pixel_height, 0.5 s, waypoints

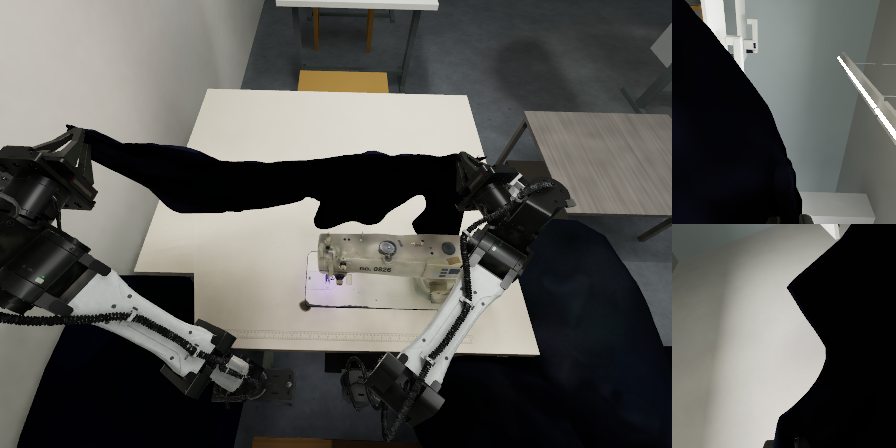R 253 466 435, -29 3 96, -29 95 -12, 9. L -360 335 344, 9 1 100, -4 -100 1, 8. Camera 953, 1 85 52, 100 -2 0

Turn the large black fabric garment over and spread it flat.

R463160485499501503491 L078137623501499501492
